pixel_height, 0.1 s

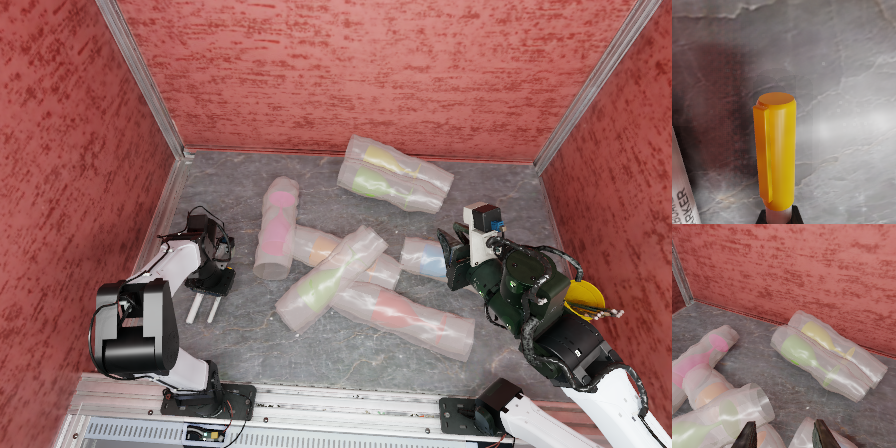R 199 569 343, -36 26 90, 93 0 37, 30. L -289 911 374, 1 100 2, 98 0 -22, 10. Camera 941, 0 85 53, 100 0 0

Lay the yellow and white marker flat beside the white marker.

R450232373500500500501 L221295017497498501490
